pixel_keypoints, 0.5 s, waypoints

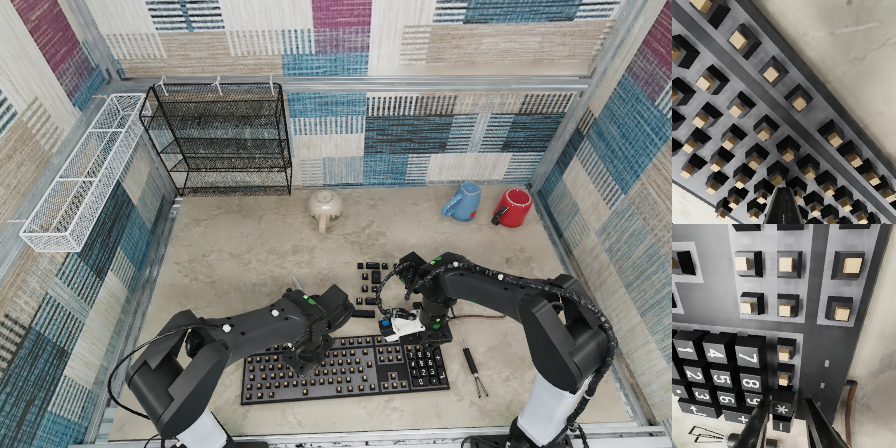R 210 273 889, 3 75 66, -7 -65 75, 26. L -56 316 865, 0 65 76, 66 -58 49, 0. Camera 899, -2 -63 -78

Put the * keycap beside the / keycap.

R598627492592680503590669482 L474679518481705517475715518
